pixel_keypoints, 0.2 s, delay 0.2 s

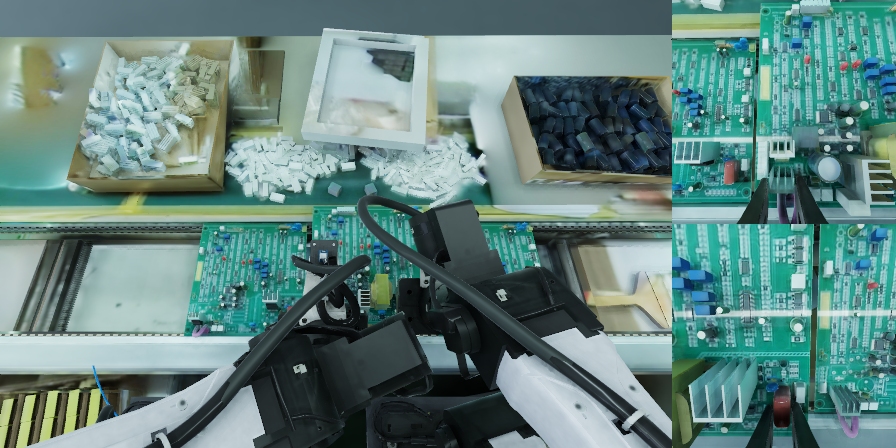R 123 111 510, 0 17 99, 100 0 0, 11. L -16 114 496, 0 -21 98, 100 1 0, 16. Camera 556, 0 -43 -90

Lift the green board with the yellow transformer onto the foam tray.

R618602449583600461598600461 L483676451495604463480605463
